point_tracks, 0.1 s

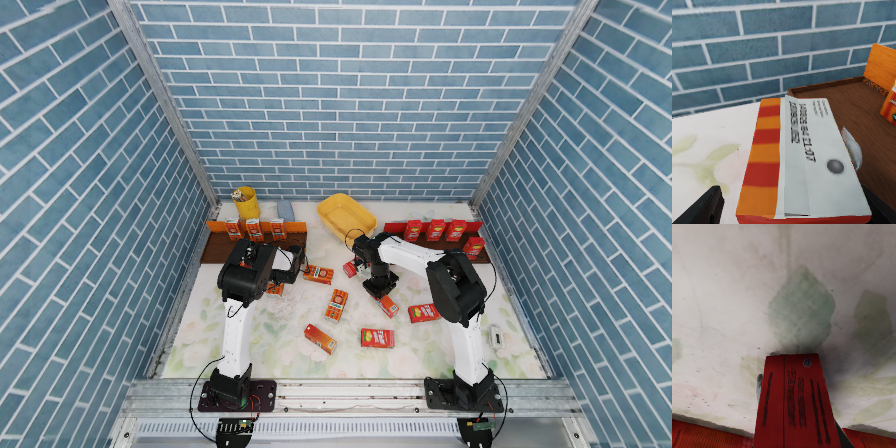R 152 244 915, 13 75 64, 79 -47 39, 27. L -323 160 962, -95 -6 32, 26 -72 65, 83. Camera 890, 1 -64 -77
0: (380.3, 274.0, 0.838)
1: (376.1, 300.9, 0.906)
2: (386.4, 292.8, 0.924)
10: (274.1, 273.4, 0.924)
11: (250.9, 257.9, 0.995)
12: (237.0, 282.0, 0.929)

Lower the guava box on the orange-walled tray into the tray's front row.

0: (380.8, 274.2, 0.835)
1: (377.1, 301.0, 0.903)
2: (386.4, 293.6, 0.920)
10: (273.6, 272.7, 0.919)
11: (250.6, 257.8, 0.992)
12: (236.3, 281.8, 0.922)
